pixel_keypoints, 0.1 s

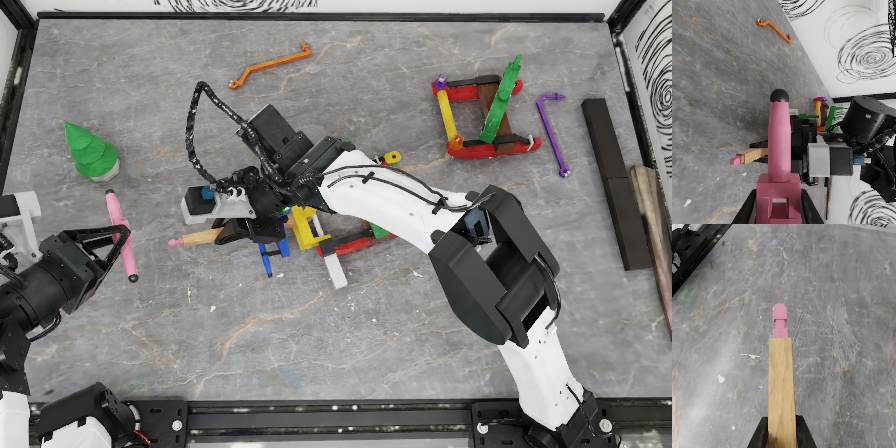R -171 15 806, -74 48 47, -35 -87 34, 14. L -272 18 677, 49 -52 70, 52 -47 -71, 24. Camera 853, 2 -36 -93

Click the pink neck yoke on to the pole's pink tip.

R458441491392512470389493464 L198610500285512505279530494
